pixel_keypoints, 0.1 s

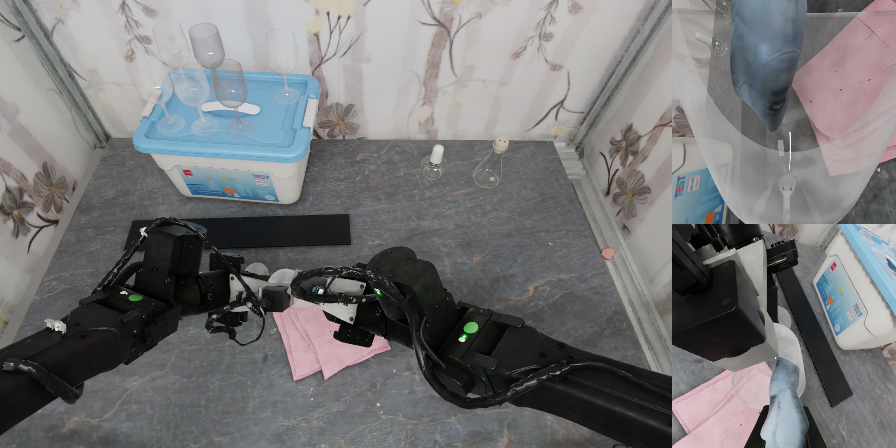R -18 98 602, -68 -12 73, 32 -94 14, 21. L -113 94 675, 61 -1 79, -4 100 5, 6. Camera 712, -1 -58 -81

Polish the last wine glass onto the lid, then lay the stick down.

R556633515490605512499592518 L368603501431596501431578502
